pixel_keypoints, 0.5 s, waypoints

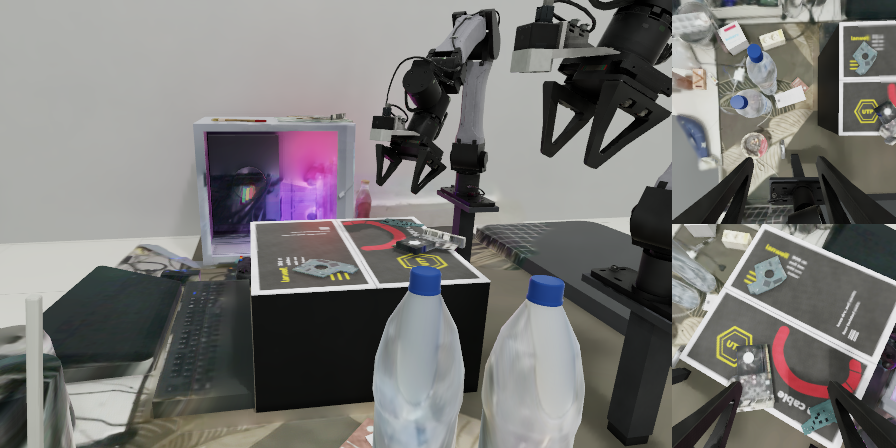R 120 -81 892, -42 90 -7, -61 -23 76, 91. L 252 -80 488, -42 88 20, -16 -29 94, 69. Camera 507, 1 -96 -29

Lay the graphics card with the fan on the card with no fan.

R600390456598484455554468449 L795227500708380504763397495
